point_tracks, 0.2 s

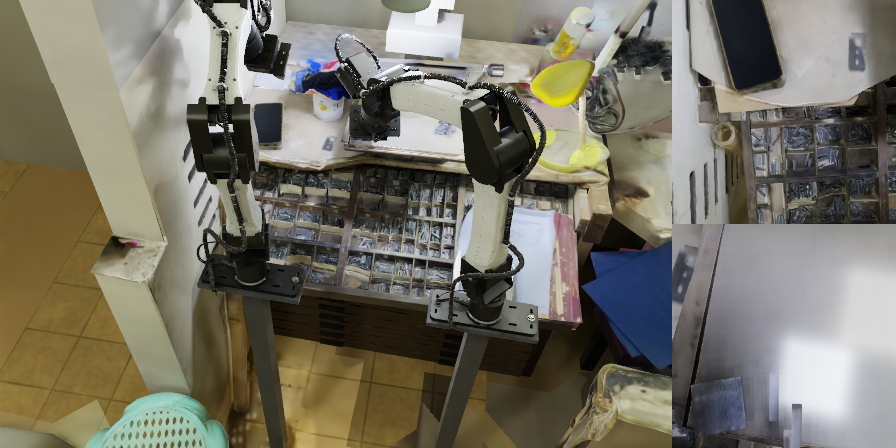R 80 -195 1341, 2 14 99, 100 0 -2, 5. L -153 -302 1235, 10 25 96, 98 17 -15, 94. Camera 1020, 0 -67 -74
0: (375.5, 115.2, 1.222)
1: (367.4, 132.7, 1.341)
2: (379.1, 132.6, 1.340)
10: (243.6, 38.2, 1.119)
11: (286.4, 74.3, 1.227)
12: (231.0, 66.8, 1.243)

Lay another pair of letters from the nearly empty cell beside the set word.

0: (376.0, 114.7, 1.221)
1: (368.9, 131.6, 1.340)
2: (379.0, 131.6, 1.340)
10: (243.6, 38.2, 1.119)
11: (286.4, 74.3, 1.226)
12: (230.9, 66.8, 1.243)
